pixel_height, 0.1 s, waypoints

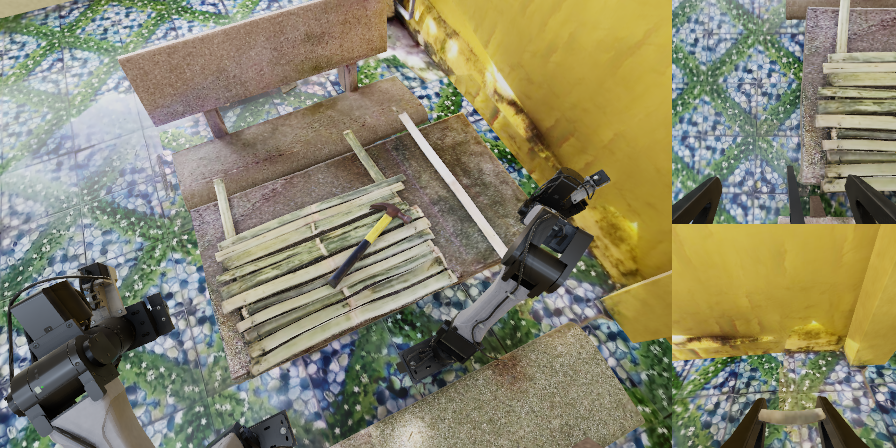R 668 804 496, 85 35 39, 38 10 -92, 38. L -357 623 124, -20 87 45, 91 -1 42, 92. Camera 927, 0 89 45, 100 0 0

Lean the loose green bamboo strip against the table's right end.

R577197113496503494462 L138318304
